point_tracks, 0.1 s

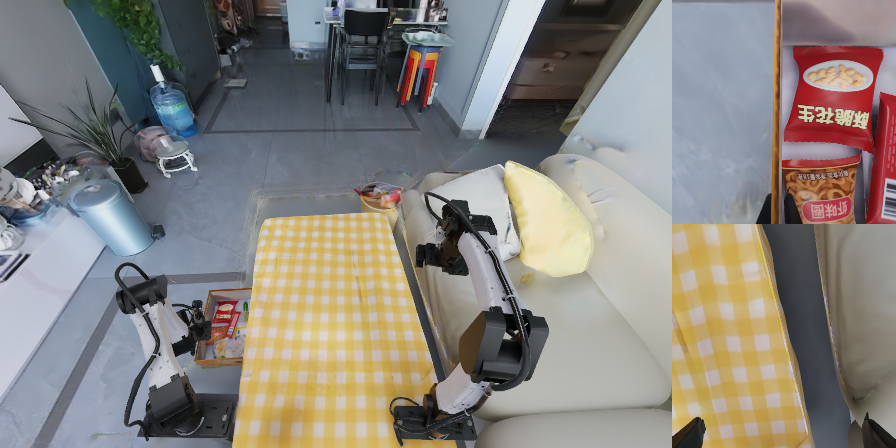R 286 129 799, -2 50 87, 99 15 -7, 91. L -530 410 1101, -10 10 99, 99 -4 11, 4. Camera 1275, 2 -69 -72
0: (449.4, 251.4, 0.695)
1: (414.8, 265.2, 0.802)
2: (453.1, 271.3, 0.795)
10: (191.8, 335.1, 0.982)
11: (207.4, 325.8, 1.102)
12: (201.1, 326.3, 1.100)

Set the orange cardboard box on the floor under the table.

0: (449.4, 251.4, 0.695)
1: (414.6, 265.1, 0.802)
2: (453.3, 271.3, 0.795)
10: (202.7, 342.1, 1.004)
11: (217.0, 333.8, 1.123)
12: (211.9, 334.3, 1.121)
